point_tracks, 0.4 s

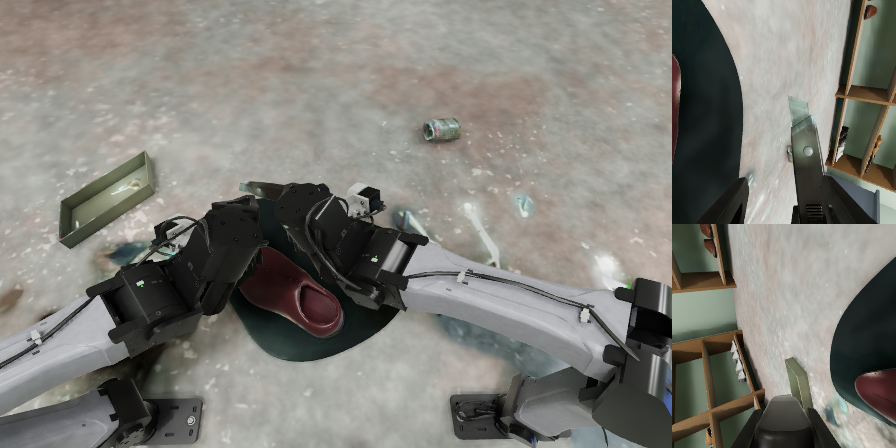R -68 -44 587, -39 -49 78, 12 81 57, 32. L -141 -14 586, 9 -52 85, 6 -85 -53, 53. Camera 724, 2 -48 -88
0: (320.4, 235.3, 0.493)
1: (291.5, 183.2, 0.572)
2: (297.4, 210.3, 0.601)
10: (223.3, 260.3, 0.484)
11: (247.8, 195.3, 0.566)
12: (251.0, 234.1, 0.605)

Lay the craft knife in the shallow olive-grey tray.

0: (320.9, 231.8, 0.486)
1: (290.8, 184.6, 0.567)
2: (292.2, 195.3, 0.579)
10: (220.3, 248.8, 0.463)
11: (243.5, 177.0, 0.535)
12: (252.0, 216.6, 0.579)
